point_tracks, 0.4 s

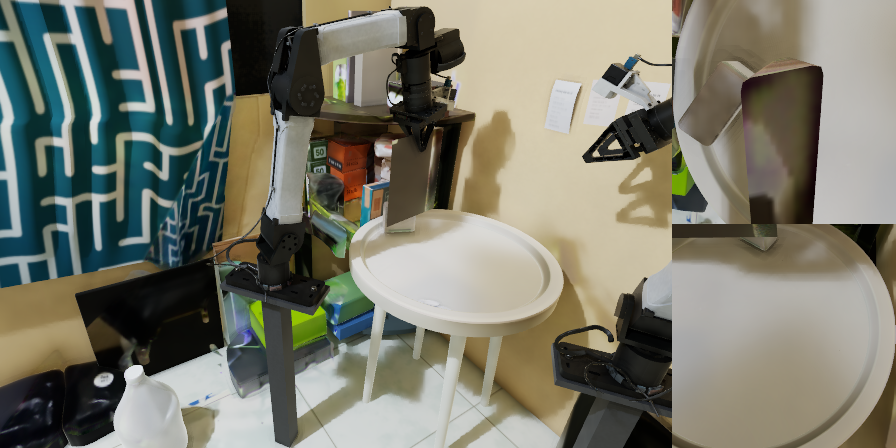R 448 -121 674, -48 33 82, 78 -27 56, 60. L 183 -171 860, 18 77 61, 65 37 -66, 10. Camera 987, 1 -88 -47
0: (683.0, 113.3, 0.576)
1: (589.2, 156.7, 0.651)
2: (608.4, 148.9, 0.697)
10: (417.0, 91.4, 0.787)
11: (425.8, 147.0, 0.850)
12: (414.8, 143.7, 0.870)

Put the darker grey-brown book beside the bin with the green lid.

0: (683.0, 113.4, 0.576)
1: (589.1, 156.8, 0.651)
2: (608.4, 148.9, 0.697)
10: (455.8, 94.3, 0.814)
11: (461.5, 147.2, 0.879)
12: (454.3, 144.9, 0.894)
